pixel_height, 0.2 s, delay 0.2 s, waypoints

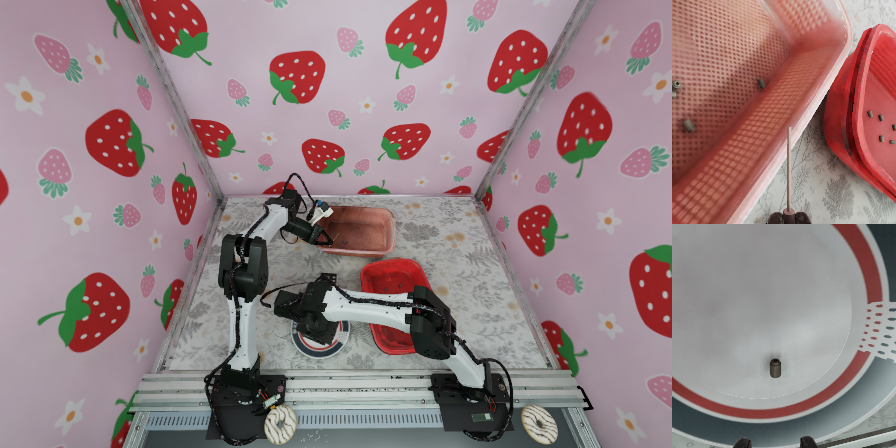R -52 816 248, -2 100 0, 93 2 -36, 22. L -25 759 543, 80 59 -6, 41 -63 -66, 4. Camera 878, 0 77 63, 100 0 0

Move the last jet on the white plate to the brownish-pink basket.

R319335040501501501499 L329242118501501500496
